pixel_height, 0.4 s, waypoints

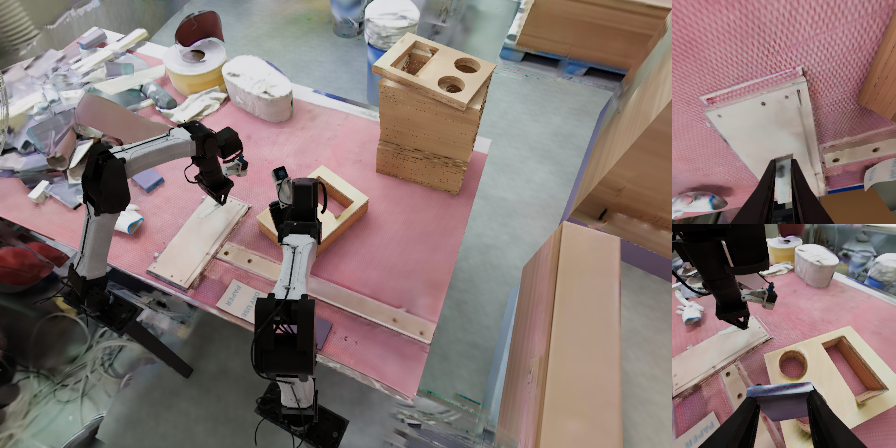R -135 820 610, -40 55 73, 89 3 46, 45. L -345 950 719, -1 100 -8, 75 -4 -66, 17. Camera 1016, 0 83 56, 100 0 0

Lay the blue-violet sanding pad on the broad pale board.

R268217195491520493494 L224199042508498500483
